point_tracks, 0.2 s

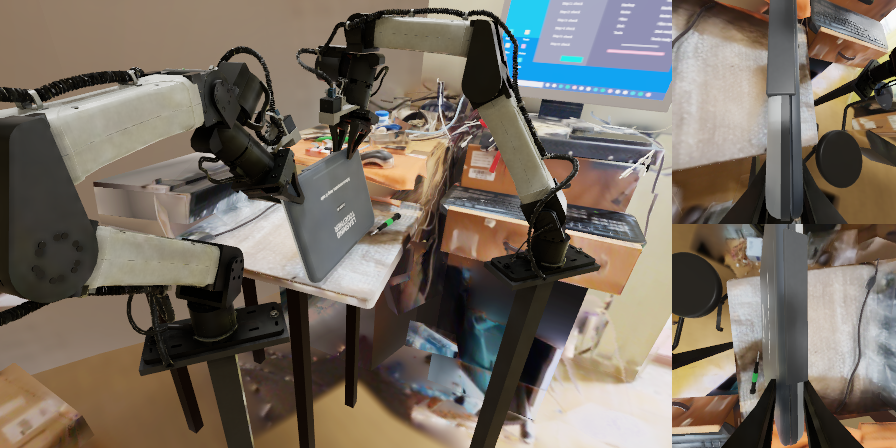R 15 -152 767, -23 96 15, -87 -27 41, 27. L -75 -45 625, 49 46 74, 84 -4 -54, 25. Camera 421, 0 -88 -48
0: (356.7, 94.9, 0.749)
1: (353.1, 154.4, 0.757)
2: (333.5, 150.2, 0.777)
10: (245.5, 156.3, 0.536)
11: (302.7, 197.1, 0.613)
12: (282.4, 199.1, 0.637)

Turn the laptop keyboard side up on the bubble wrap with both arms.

0: (343.0, 108.4, 0.769)
1: (343.0, 166.7, 0.781)
2: (322.4, 162.4, 0.801)
10: (230.1, 161.0, 0.551)
11: (291.3, 200.1, 0.619)
12: (274.0, 204.7, 0.643)
